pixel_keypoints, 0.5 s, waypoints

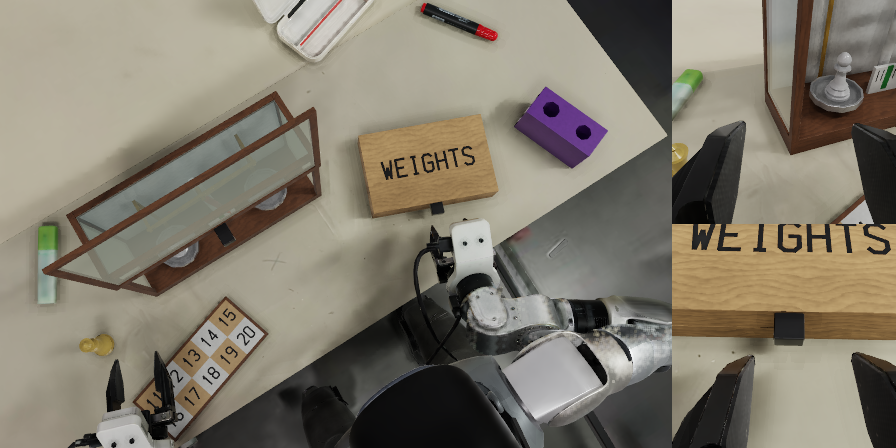R 159 9 898, -15 -67 72, 98 -20 2, 41. L -247 176 802, -21 -90 38, 98 -21 3, 46. Camera 952, 0 -18 -98

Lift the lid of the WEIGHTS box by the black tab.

R627576544581493539624480540 L313856499332701500276719499
